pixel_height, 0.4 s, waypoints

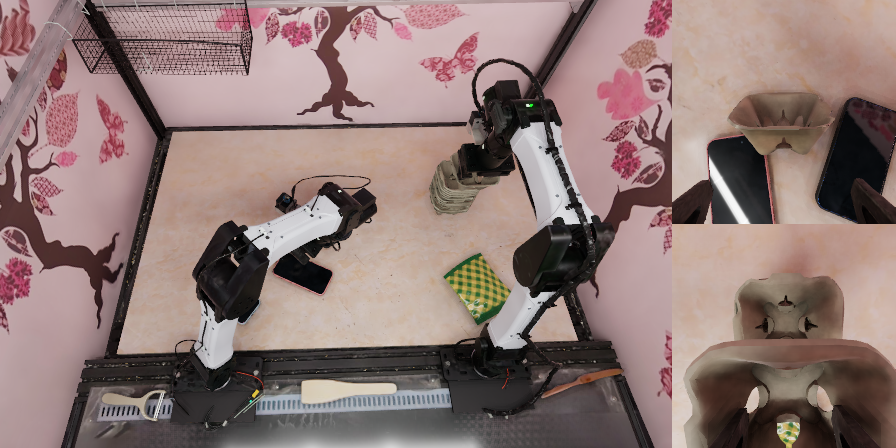R 323 694 526, -1 97 23, 100 0 7, 54. L -80 807 422, -49 81 32, 55 0 83, 92. Camera 917, 0 87 49, 100 0 0

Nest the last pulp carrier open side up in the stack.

R474173224500500500508 L302235109500500500501
